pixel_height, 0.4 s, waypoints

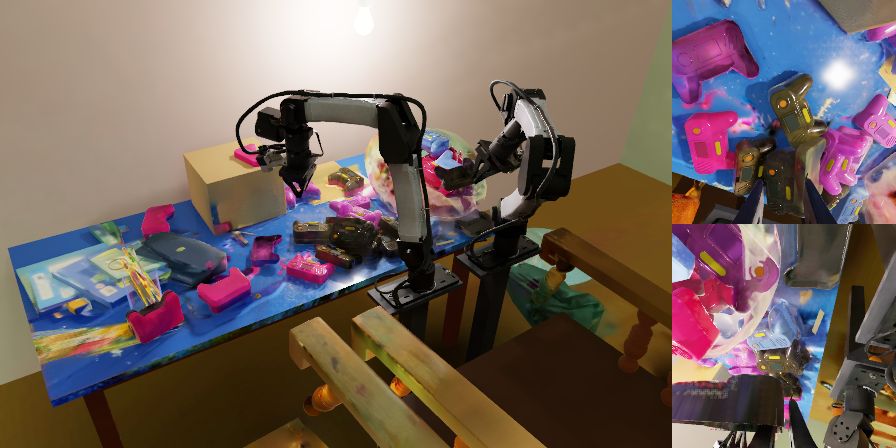R 369 681 1256, -48 87 10, 42 33 -85, 8. L -91 685 1200, 1 98 20, 37 -19 91, 25. Camera 864, 0 55 84, 100 0 0

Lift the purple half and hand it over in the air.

R496189155513498478492 L278200158499565503501
